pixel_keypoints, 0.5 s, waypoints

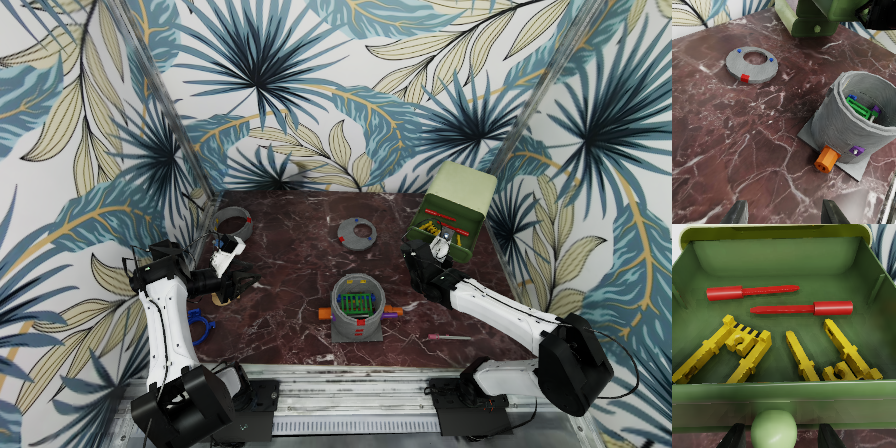R 300 80 839, 46 -35 81, 85 43 -30, 39. L -213 124 705, 73 -5 68, 61 49 -62, 40. Camera 890, 2 -61 -79

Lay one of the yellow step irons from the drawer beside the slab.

R596555447591521459613537455 L366587500422585496410562503
